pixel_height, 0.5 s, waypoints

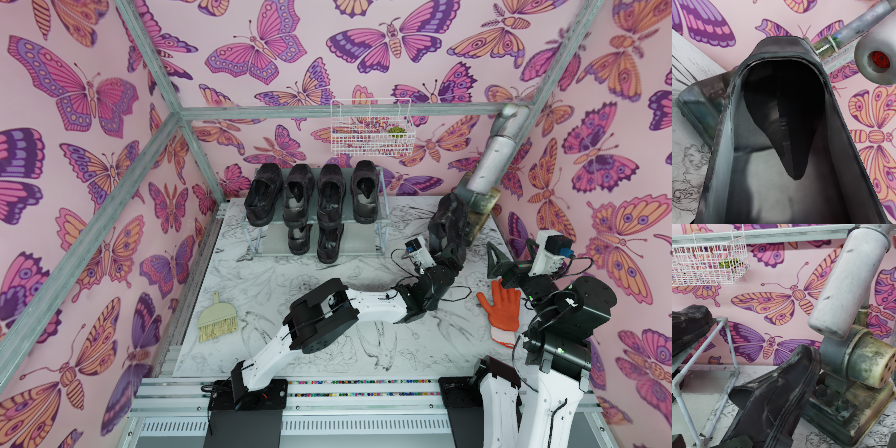R 386 517 364, -11 4 99, 99 3 11, 92. L 300 676 460, 45 9 89, 54 -82 -19, 69. Camera 868, -1 77 64, 100 1 0

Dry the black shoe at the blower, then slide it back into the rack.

R510245351500500500501 L450249185480479381459
